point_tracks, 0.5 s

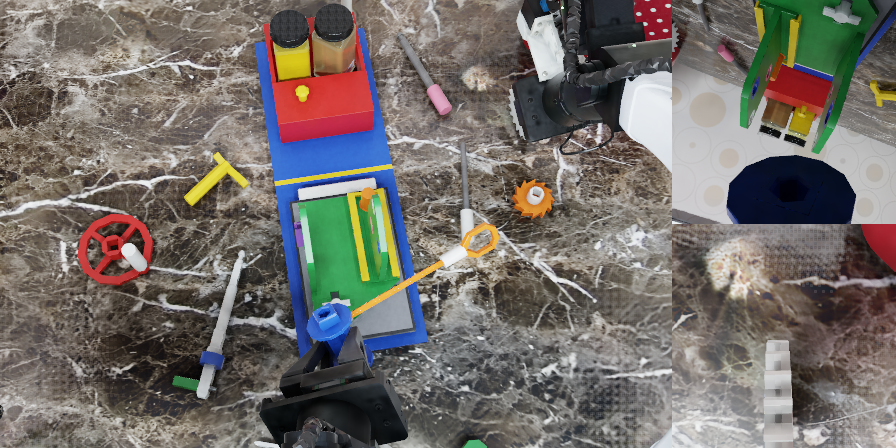R 233 -133 888, -10 -3 99, 96 -27 9, 10. L 4 107 669, 6 -55 83, -93 28 25, 25. Camera 853, -1 -36 -93
0: (581.5, 95.0, 0.768)
1: (525.7, 112.1, 0.886)
2: (550.2, 105.4, 0.889)
10: (331.2, 458.8, 0.569)
11: (316.4, 353.3, 0.674)
12: (364.4, 341.1, 0.663)

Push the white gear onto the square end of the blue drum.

0: (587.4, 80.5, 0.726)
1: (527.5, 102.4, 0.843)
2: (543.7, 96.2, 0.846)
10: (331.4, 458.8, 0.569)
11: (329.6, 350.0, 0.671)
12: (351.1, 344.5, 0.666)
